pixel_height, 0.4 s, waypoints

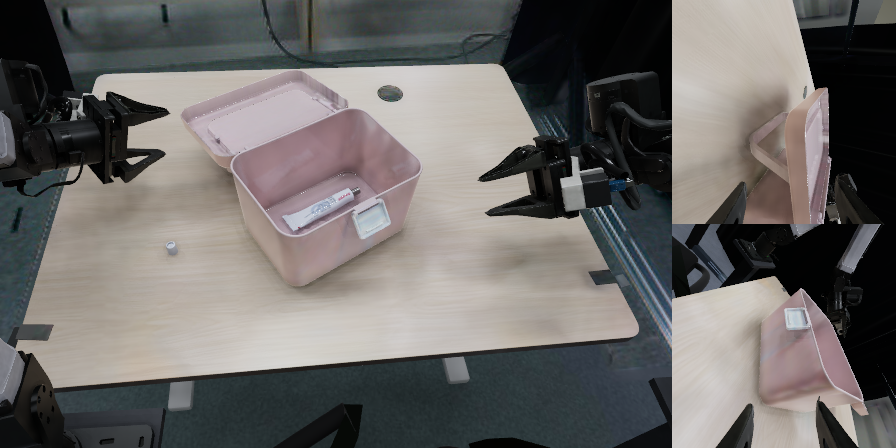R 218 444 399, -95 21 -22, -30 -76 58, 41. L -239 467 520, 69 36 63, 25 -93 26, 62. Camera 566, 3 79 61, 100 -4 0

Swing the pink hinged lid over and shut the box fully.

R485225095501495506502 L165135093500503474501
